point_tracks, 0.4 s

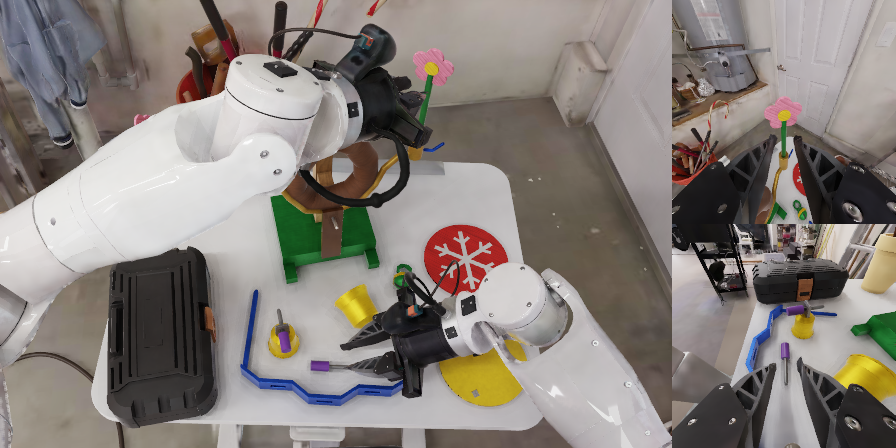R 18 185 873, -79 34 51, 0 -83 56, 25. L 86 -146 715, 59 -26 76, 73 57 -37, 27. Camera 868, 3 -56 -83
0: (423.6, 335.0, 0.812)
1: (349.4, 372.4, 0.860)
2: (349.1, 341.8, 0.885)
10: (350.9, 108.8, 0.623)
11: (427.5, 105.9, 0.706)
12: (395.5, 85.7, 0.723)

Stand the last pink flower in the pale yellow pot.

0: (423.5, 335.1, 0.812)
1: (349.3, 372.4, 0.860)
2: (349.1, 341.8, 0.885)
10: (355.9, 105.6, 0.631)
11: (430.7, 103.3, 0.714)
12: (398.4, 82.6, 0.732)
